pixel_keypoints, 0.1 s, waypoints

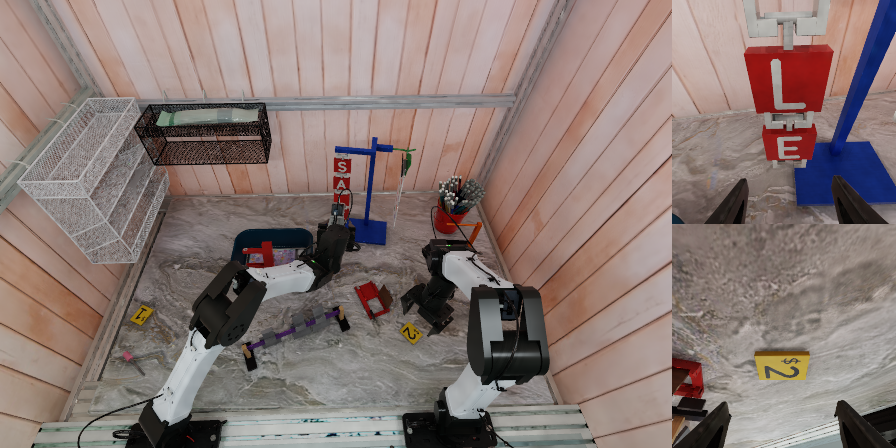R 215 255 872, -19 74 64, 66 58 -48, 75. L 10 -2 1001, 14 -57 81, 99 10 -9, 59. Camera 893, 0 -64 -77

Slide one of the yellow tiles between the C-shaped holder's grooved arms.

R596613517564632517593675514 L497537500518501500489496501
